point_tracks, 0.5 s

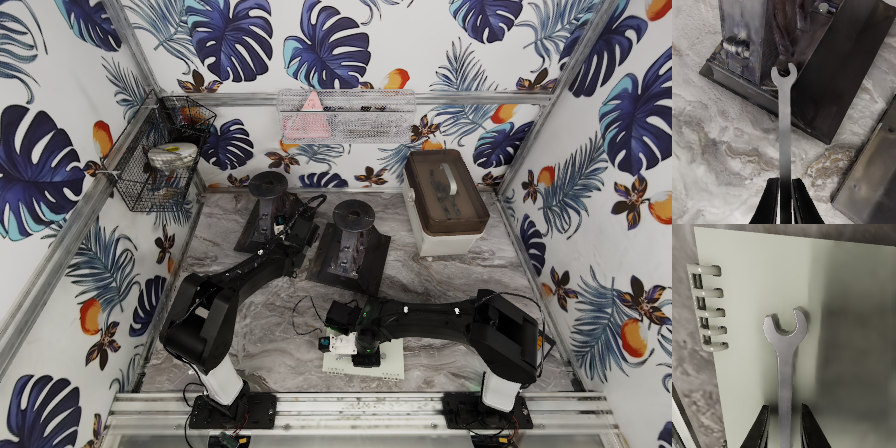R 70 344 840, -3 63 78, 1 -78 63, 22. L -152 95 937, -29 6 96, 93 -20 30, 8. Camera 893, 1 -63 -78
0: (367.4, 339.1, 0.746)
1: (363.1, 363.1, 0.827)
2: (362.4, 346.6, 0.853)
10: (290.4, 257.9, 0.822)
11: (288.9, 255.3, 0.941)
12: (279.5, 257.4, 0.933)

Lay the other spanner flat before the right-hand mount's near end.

0: (369.1, 339.4, 0.742)
1: (366.1, 359.9, 0.828)
2: (365.7, 352.0, 0.841)
10: (290.4, 258.8, 0.824)
11: (287.5, 256.5, 0.942)
12: (280.9, 258.3, 0.936)
